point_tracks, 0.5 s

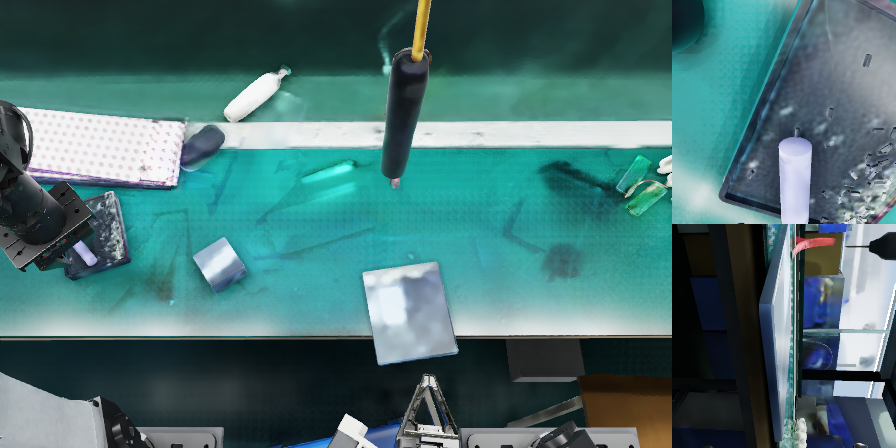R 111 205 683, 9 -88 46, 0 -46 -89, 58. L -339 36 721, 2 42 91, 72 -63 28, 33. Camera 720, -1 -40 -92
0: (424.4, 498.1, 0.627)
1: (421.5, 395.9, 0.717)
2: (430.4, 383.5, 0.648)
10: (27.1, 210.7, 0.612)
11: (92.9, 238.2, 0.728)
12: (58.2, 264.6, 0.714)

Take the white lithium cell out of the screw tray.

0: (424.2, 498.1, 0.627)
1: (421.3, 395.8, 0.717)
2: (430.1, 383.6, 0.649)
10: (34.9, 212.7, 0.632)
11: (97.4, 238.4, 0.749)
12: (64.3, 263.8, 0.734)
